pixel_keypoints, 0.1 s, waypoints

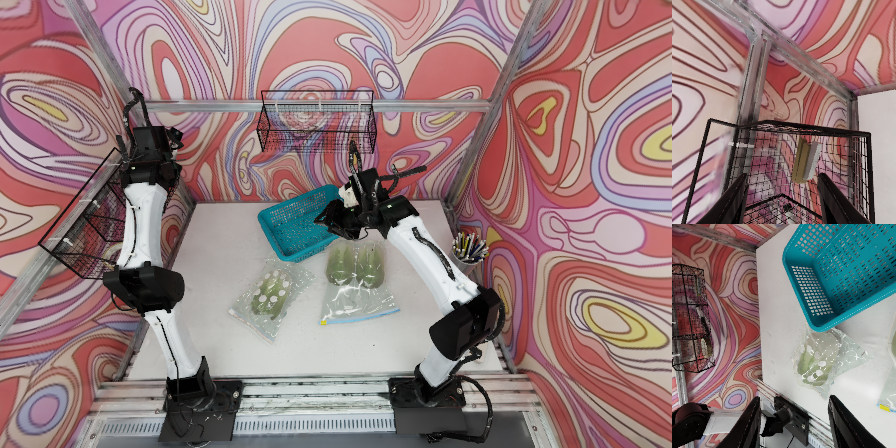R -31 3 746, -71 16 69, 67 47 58, 46. L -528 -168 796, -63 -21 75, 66 36 66, 48. Camera 897, 0 -64 -77

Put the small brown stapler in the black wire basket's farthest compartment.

R522489500481494502496508497 L332426410342420424318403430
